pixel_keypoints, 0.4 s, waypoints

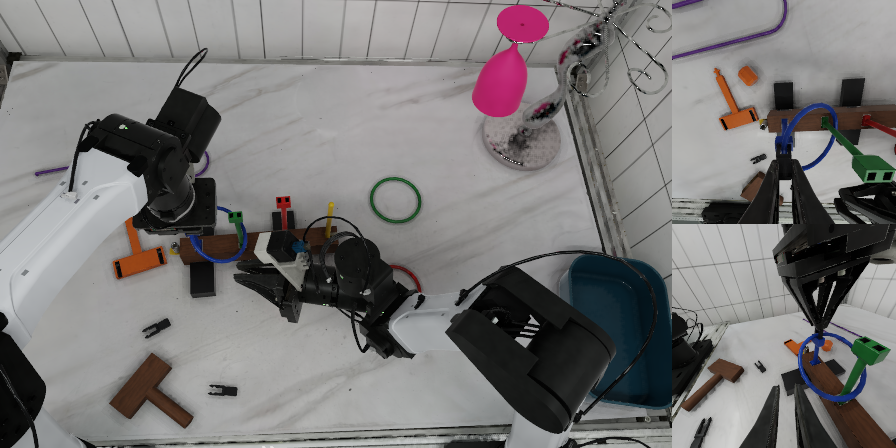R -132 70 763, -98 -13 15, 19 -83 52, 16. L -213 -3 765, -8 28 96, 99 -4 10, 12. Camera 849, 6 -42 -90

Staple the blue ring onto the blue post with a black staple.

R492595494407591493414562490 L337479536358531523344531523
